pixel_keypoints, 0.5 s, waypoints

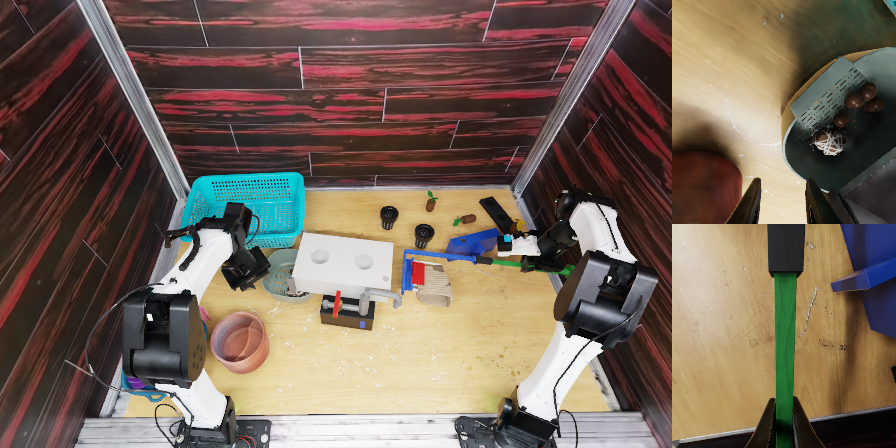R 486 110 900, -15 59 79, 17 -78 61, 9. L -197 146 886, 16 53 83, 80 -56 21, 33. Camera 882, -1 -63 -78

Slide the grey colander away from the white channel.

R718528496689574496688564490 L404554501430578500416594502
